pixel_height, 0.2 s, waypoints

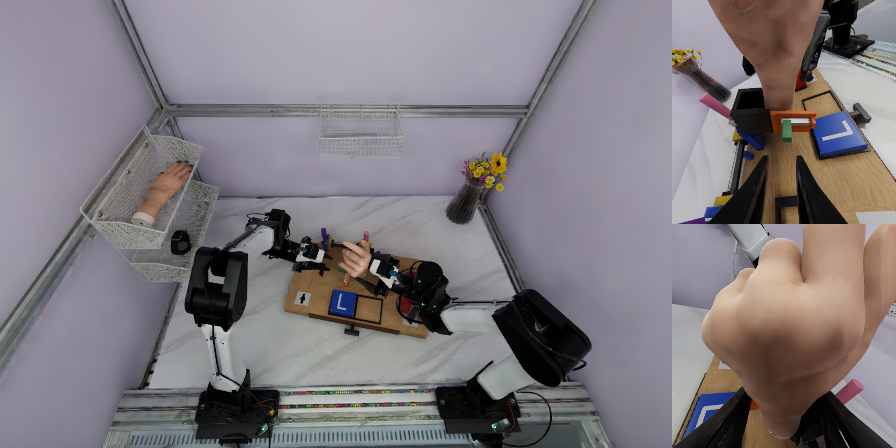R 82 702 423, -87 6 49, 43 -36 82, 62. L -18 745 461, 92 38 -11, -27 38 -89, 29. Camera 883, 1 77 63, 100 -1 0

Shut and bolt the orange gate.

R363264175498499497459 L327263138500500500499
